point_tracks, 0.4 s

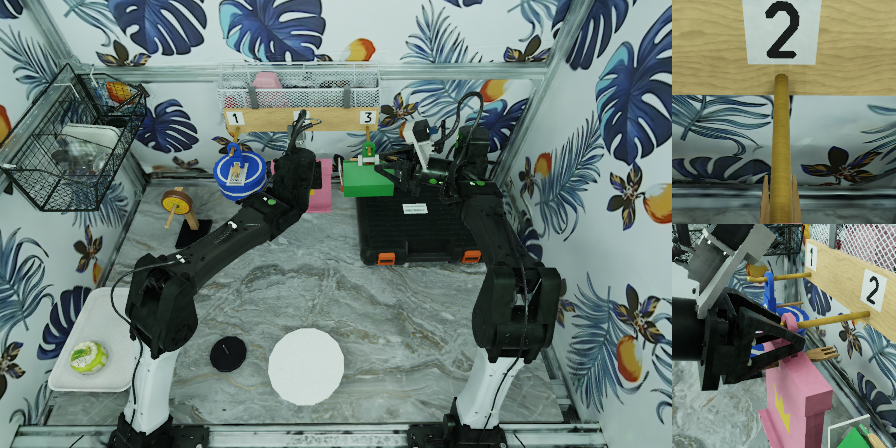R 102 -132 817, -94 -21 27, 34 -75 58, 35. L -83 -155 897, -1 -60 80, 100 -2 -1, 31. Camera 898, 0 -63 -78
0: (440.1, 172.5, 0.784)
1: (380.0, 171.3, 0.801)
2: (386.8, 154.6, 0.832)
10: (296.9, 184.9, 0.802)
11: (311.4, 158.1, 0.897)
12: (290.0, 158.6, 0.897)

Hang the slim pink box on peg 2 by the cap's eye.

0: (440.1, 172.4, 0.784)
1: (380.0, 171.5, 0.800)
2: (386.8, 154.4, 0.833)
10: (296.7, 181.8, 0.808)
11: (310.4, 156.2, 0.904)
12: (292.0, 156.1, 0.904)
